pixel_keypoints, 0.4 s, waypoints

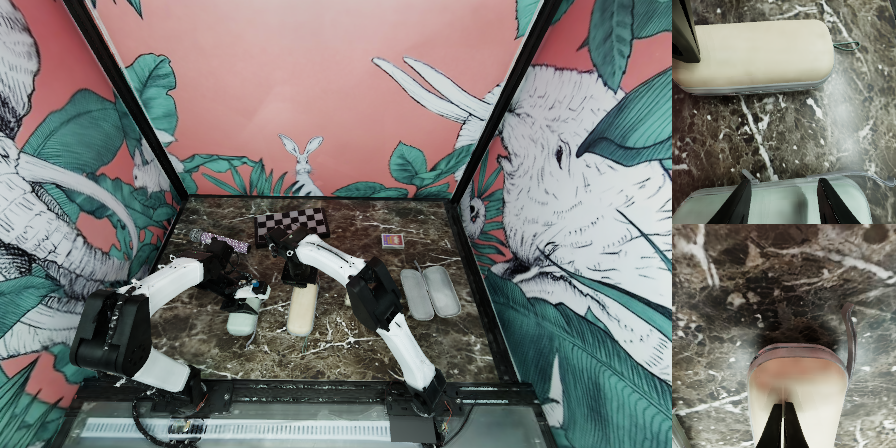R -109 194 911, -4 61 79, 99 11 -4, 2. L -238 239 853, 57 58 58, -13 77 -63, 47. Camera 889, 1 -63 -77

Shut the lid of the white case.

R463569518464597514468597514 L387590491416635488424599495
